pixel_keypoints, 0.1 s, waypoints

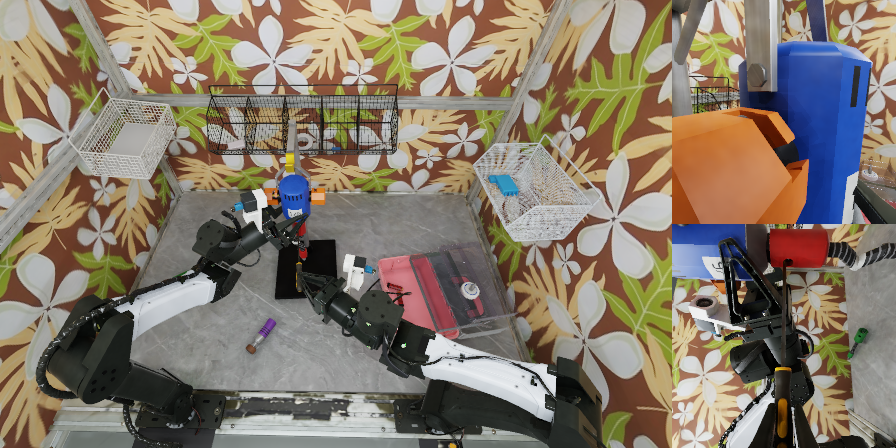R -68 112 642, -78 -49 39, 0 62 78, 12. L -88 -37 704, 83 -55 8, 50 67 -55, 62. Camera 871, 0 -64 -77

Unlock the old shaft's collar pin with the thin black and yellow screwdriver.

R514649496469592511470598496 L417520499468491506455461496
